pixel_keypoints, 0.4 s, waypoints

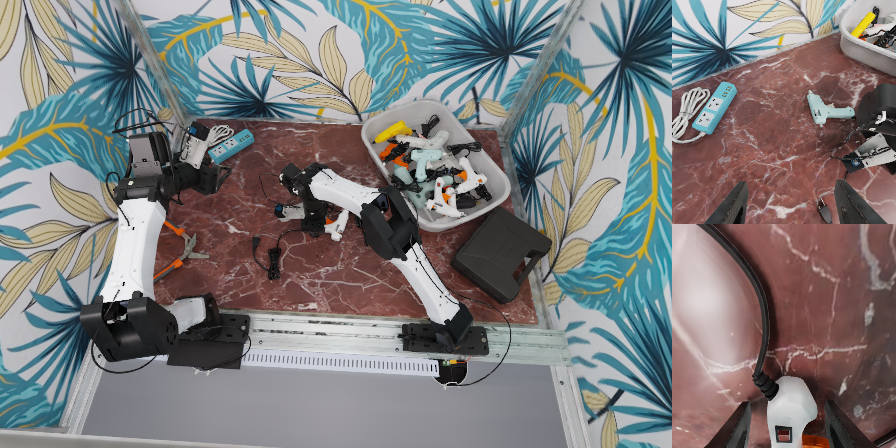R -60 10 1062, 1 49 87, 11 -87 48, 51. L -286 -139 849, 39 -34 85, 88 42 -24, 57. Camera 951, 0 -48 -88

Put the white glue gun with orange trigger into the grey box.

R478474500480510512481501489 L344431500396424499369404501
